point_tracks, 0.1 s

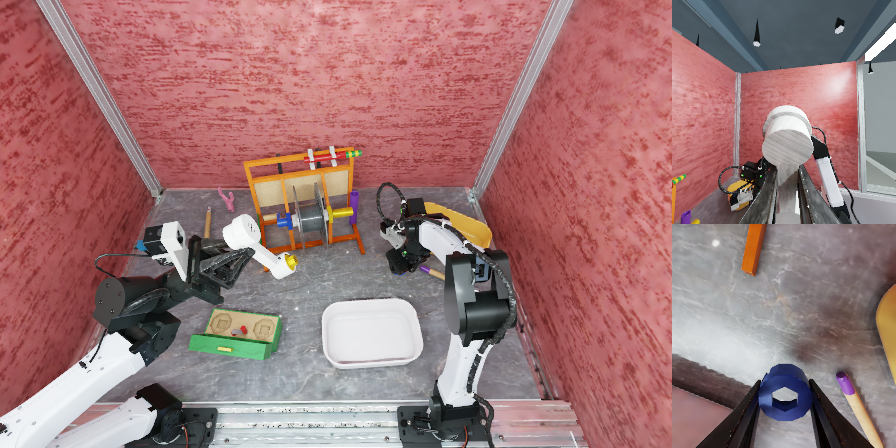R 181 120 966, -13 47 87, 86 -39 34, 46. L -138 36 521, 86 -45 -24, 21 74 -63, 18. Camera 883, 0 -63 -77
0: (413.3, 248.7, 0.862)
1: (390.2, 270.8, 0.955)
2: (408.5, 261.0, 0.978)
10: (187.7, 279.8, 0.550)
11: (246.8, 257.6, 0.509)
12: (245.7, 238.2, 0.533)

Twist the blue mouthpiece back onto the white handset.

0: (412.5, 245.2, 0.842)
1: (388.7, 265.2, 0.939)
2: (403.8, 257.4, 0.958)
10: (187.6, 279.8, 0.550)
11: (246.6, 253.6, 0.514)
12: (245.9, 241.9, 0.528)
